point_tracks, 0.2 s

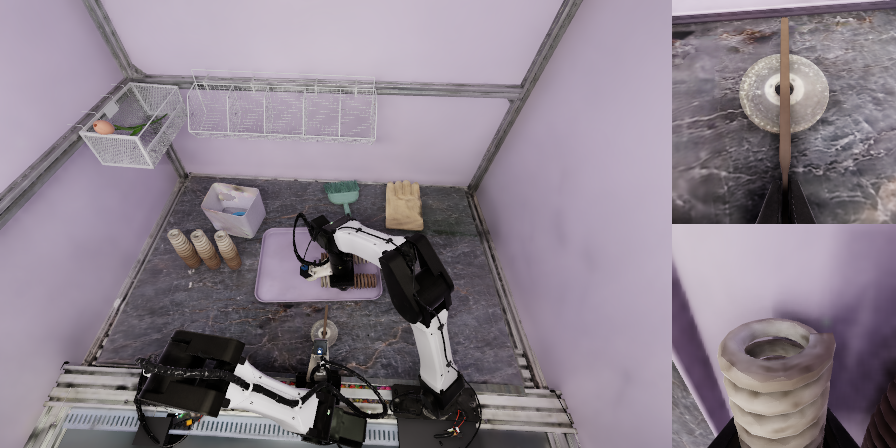R 23 171 876, 10 62 78, -3 -78 63, 47. L -38 361 745, 4 -15 99, 100 7 -3, 5. Camera 824, 1 -62 -79
0: (340.1, 259.9, 0.783)
1: (344.1, 291.5, 0.855)
2: (343.1, 271.3, 0.897)
10: (316.3, 401.0, 0.627)
11: (326.1, 366.3, 0.745)
12: (316.3, 365.5, 0.746)

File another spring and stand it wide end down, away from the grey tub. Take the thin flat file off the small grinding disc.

0: (341.2, 251.5, 0.748)
1: (344.4, 276.5, 0.838)
2: (344.4, 269.8, 0.850)
10: (316.2, 401.0, 0.627)
11: (325.1, 366.2, 0.745)
12: (317.3, 365.6, 0.746)
